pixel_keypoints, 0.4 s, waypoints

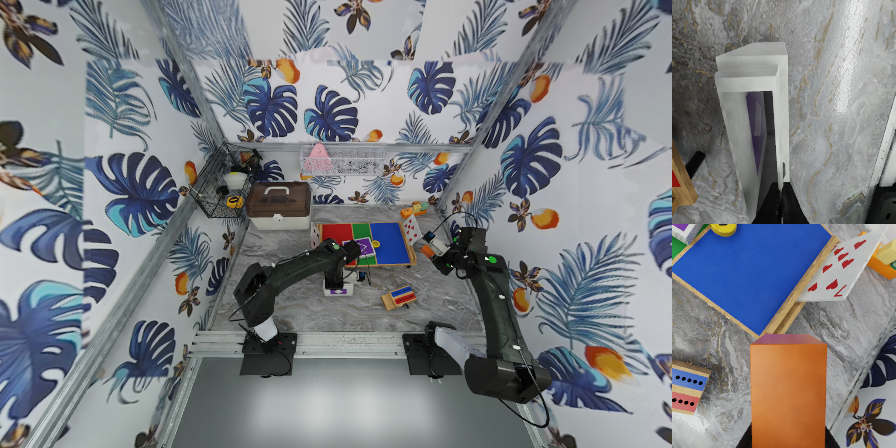R 377 124 753, -8 8 99, 75 -65 11, 29. L -8 240 792, -1 63 78, 0 78 -63, 2. Camera 899, 1 -63 -78

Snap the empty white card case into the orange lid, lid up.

R620553500597551502600546498 L498571512498592517498588507
